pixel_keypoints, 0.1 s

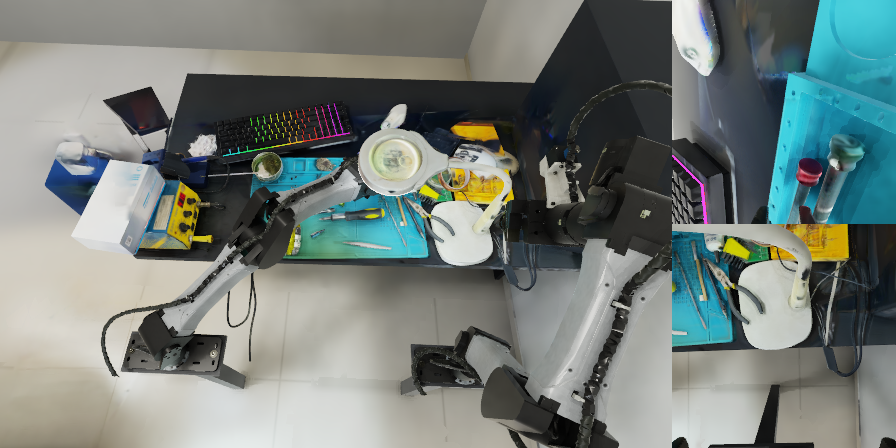R 329 0 627, 2 1 100, 100 6 -2, 93. L 97 -165 1018, 6 -38 92, 15 92 37, 16. Camera 849, 1 -47 -88

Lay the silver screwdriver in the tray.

R740499500 L537429505536419503535404507
